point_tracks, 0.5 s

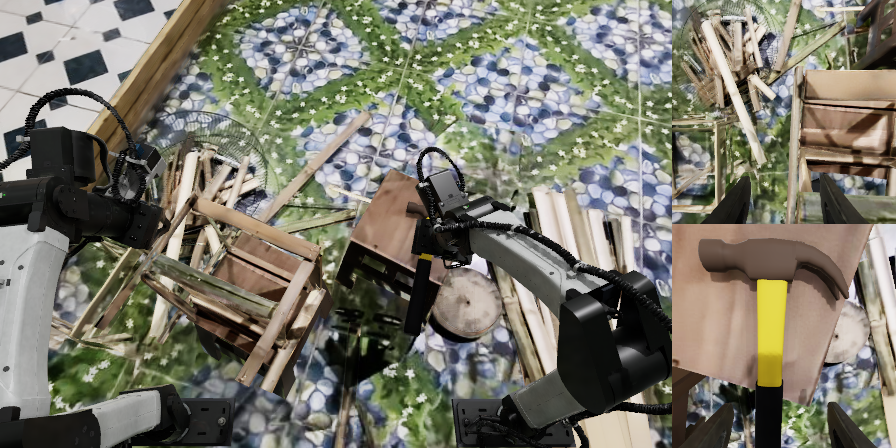R 210 47 851, 6 20 98, 98 19 -10, 66. L -307 -5 685, 15 6 99, 93 34 -16, 48. Camera 1115, -1 -45 -89
0: (449.8, 237.0, 0.734)
1: (416.8, 242.5, 0.856)
2: (458.7, 250.8, 0.847)
10: (100.1, 215.4, 0.567)
11: (169.2, 227.9, 0.680)
12: (133.8, 213.9, 0.690)

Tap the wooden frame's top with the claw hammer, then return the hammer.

0: (439.6, 238.6, 0.754)
1: (411.2, 243.3, 0.877)
2: (451.6, 252.4, 0.865)
10: (107.8, 215.4, 0.577)
11: (176.6, 229.6, 0.687)
12: (144.1, 214.4, 0.701)
